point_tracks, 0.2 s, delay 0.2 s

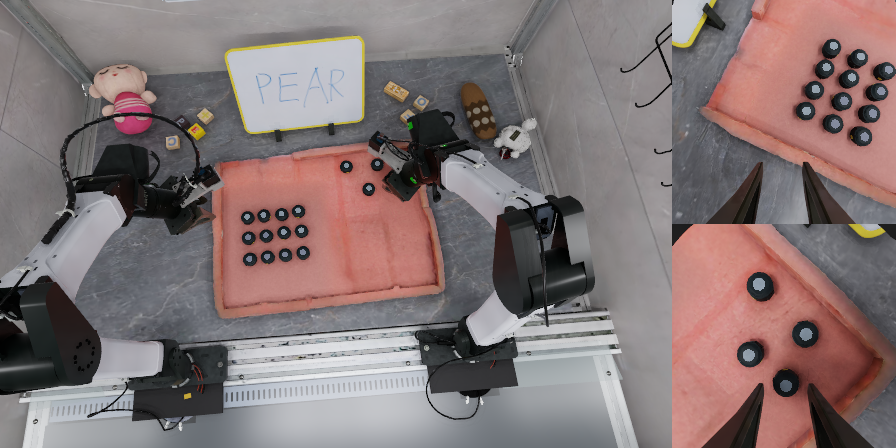R 131 -101 853, -32 5 95, 63 -73 25, 47. L -282 -32 795, 43 5 90, 50 82 -28, 42. Camera 827, 0 -30 -95
0: (420.4, 171.2, 0.740)
1: (384.0, 190.8, 0.845)
2: (401.1, 170.6, 0.862)
10: (157.1, 203.8, 0.687)
11: (211.3, 221.0, 0.786)
12: (199.7, 197.8, 0.804)

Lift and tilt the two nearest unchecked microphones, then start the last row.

0: (418.7, 175.5, 0.759)
1: (383.3, 194.2, 0.864)
2: (400.2, 174.1, 0.881)
10: (157.1, 203.9, 0.686)
11: (211.3, 221.2, 0.786)
12: (199.7, 197.8, 0.803)
